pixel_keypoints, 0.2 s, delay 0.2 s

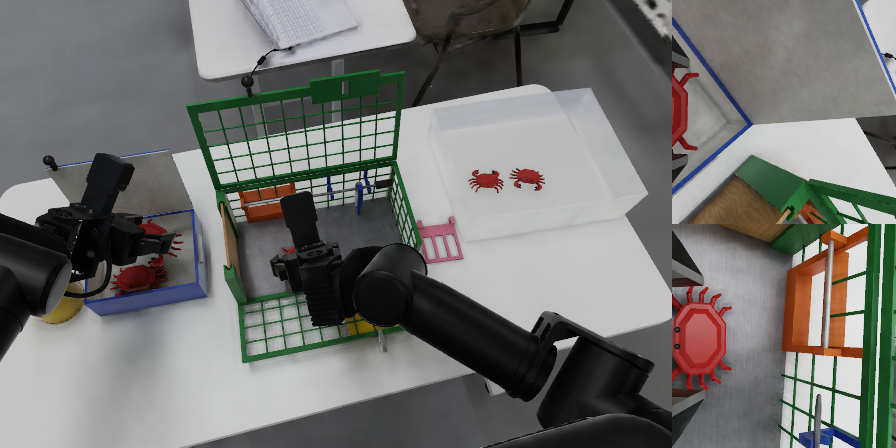R -57 54 883, -18 -15 97, 96 -25 14, 75. L -311 12 850, 27 -9 96, 89 41 -22, 64. Camera 863, 0 -47 -88

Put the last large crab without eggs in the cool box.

R477570500441557500495534500 L287542574350542566315516563
